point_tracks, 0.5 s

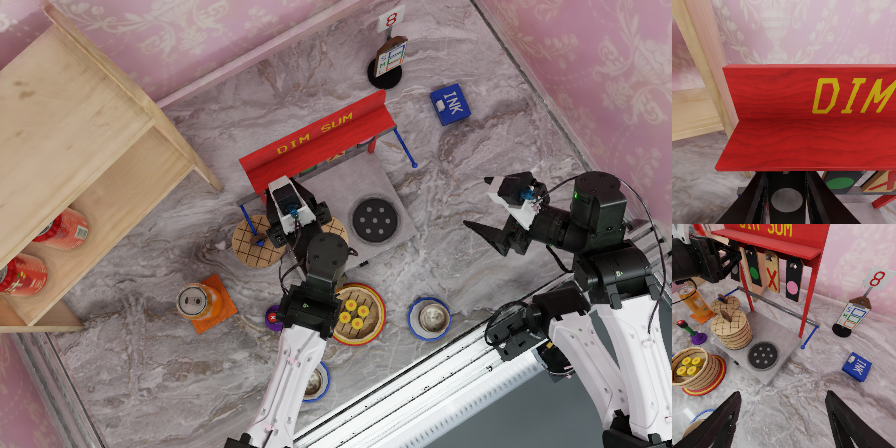R 236 -33 922, -77 -31 56, 47 -87 15, 77. L -92 -65 923, -45 -83 32, 89 -45 6, 33. Camera 1144, 0 -18 -98
0: (555.5, 227.2, 0.855)
1: (469.3, 230.0, 0.915)
2: (495.2, 177.7, 0.930)
10: (311.0, 246.8, 0.884)
11: (293.4, 176.5, 0.925)
12: (263.9, 191.2, 0.922)

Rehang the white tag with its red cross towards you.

0: (555.5, 227.2, 0.855)
1: (469.2, 230.2, 0.915)
2: (495.3, 177.5, 0.930)
10: (316.5, 260.0, 0.875)
11: (295.4, 190.7, 0.918)
12: (272.2, 202.3, 0.915)
